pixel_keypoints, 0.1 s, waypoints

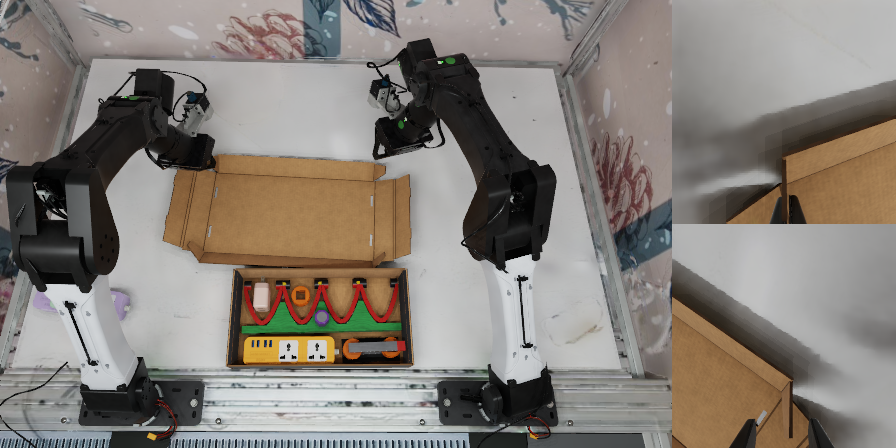R 94 -142 899, -38 35 86, 84 -26 48, 31. L -257 -124 921, 31 17 93, 93 12 -33, 2. Camera 847, 2 -38 -92

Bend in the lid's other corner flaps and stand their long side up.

R561346490517397485532373491 L342418491378404495371403490
